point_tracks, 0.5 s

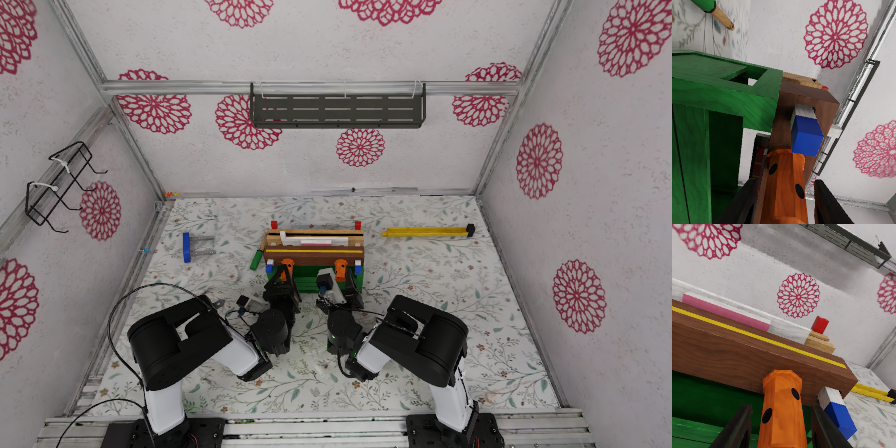R 12 129 857, 2 -78 63, 93 -22 -30, 44. L -127 127 859, 1 -77 64, -20 -63 -75, 42. Camera 881, -1 -64 -77
0: (340.1, 319.5, 0.781)
1: (329.1, 276.8, 0.866)
2: (352.3, 272.3, 0.847)
10: (280.6, 318.1, 0.782)
11: (282.3, 267.1, 0.836)
12: (289.9, 279.8, 0.883)

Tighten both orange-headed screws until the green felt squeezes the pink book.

0: (339.9, 318.7, 0.782)
1: (331.6, 275.5, 0.865)
2: (349.6, 272.2, 0.850)
10: (281.0, 317.3, 0.784)
11: (283.6, 268.1, 0.843)
12: (289.4, 278.1, 0.880)
